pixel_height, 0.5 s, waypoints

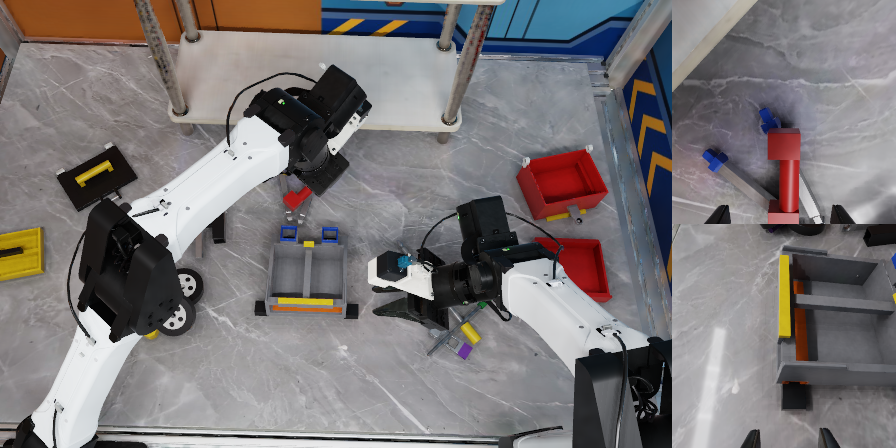R 84 812 270, -80 60 1, 3 2 100, 31. L -15 800 485, 8 93 36, 72 19 -66, 52. Camera 890, 2 90 43, 100 -2 0

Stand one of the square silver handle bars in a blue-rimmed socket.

R382300078500500500501 L318171062498499501501
